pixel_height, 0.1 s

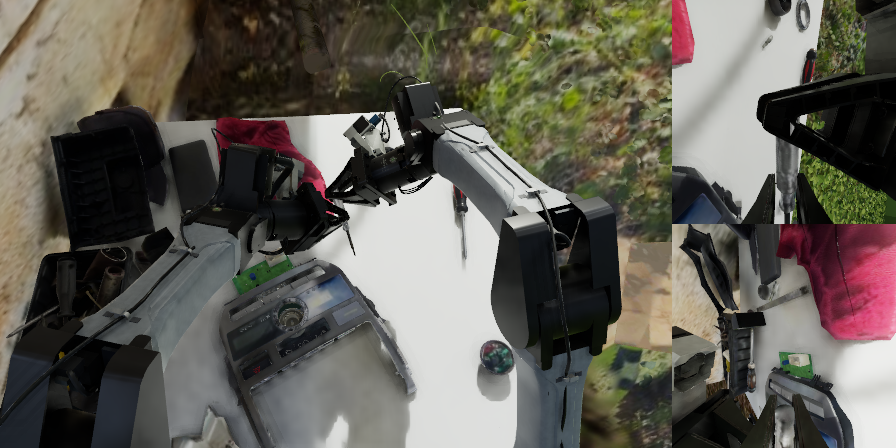R -4 599 394, -82 57 -2, 56 82 14, 13. L 5 590 343, 74 57 36, 55 -82 16, 16. Camera 723, 0 87 49, 100 0 0

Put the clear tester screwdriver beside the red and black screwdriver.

R334194125500500500487 L339219133500499500514
